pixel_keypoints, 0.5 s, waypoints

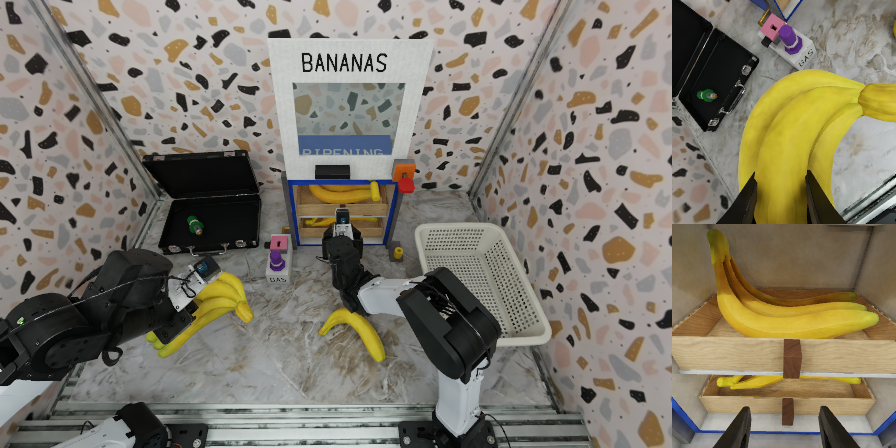R 14 12 831, -3 -63 77, 100 -2 2, 50. L -273 139 576, 12 4 99, 66 74 -11, 31. Camera 795, 1 -64 -77

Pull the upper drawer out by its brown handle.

R507554499491507499520506499 L308633499359616502353604497
